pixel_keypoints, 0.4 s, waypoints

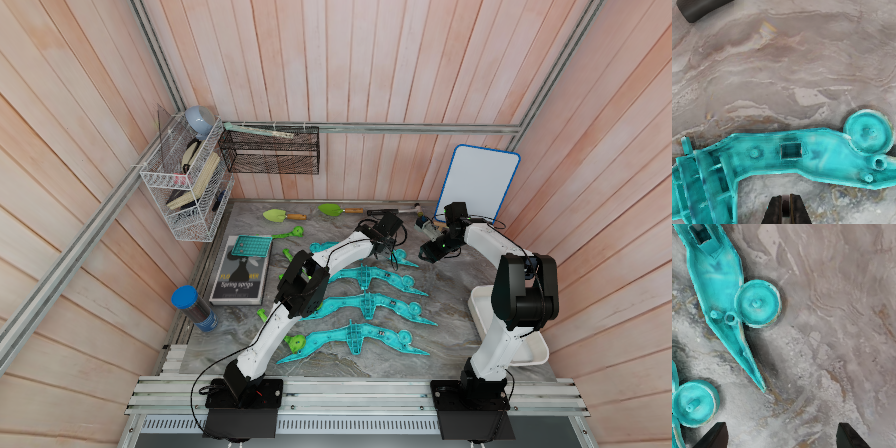R 322 99 959, -25 36 90, 79 -46 40, 57. L 162 73 991, 23 9 97, 89 38 -25, 4. Camera 886, 1 -65 -76

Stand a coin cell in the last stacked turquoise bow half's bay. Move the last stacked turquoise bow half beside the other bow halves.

R612527500582551498599533502 L544536532547536531544534528
